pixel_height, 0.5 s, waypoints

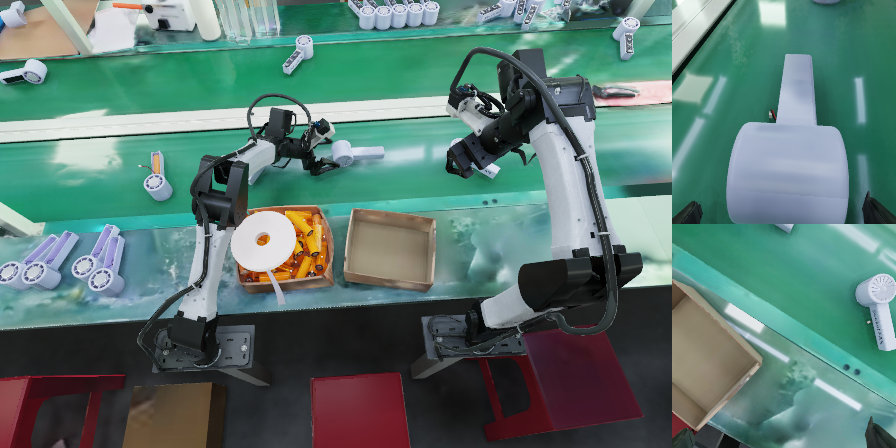R 253 600 465, -19 92 34, 81 -5 58, 92. L -28 872 692, 87 45 20, 22 1 -98, 87. Camera 899, -2 89 46, 100 2 0

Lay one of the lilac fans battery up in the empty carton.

L338153021502500501501
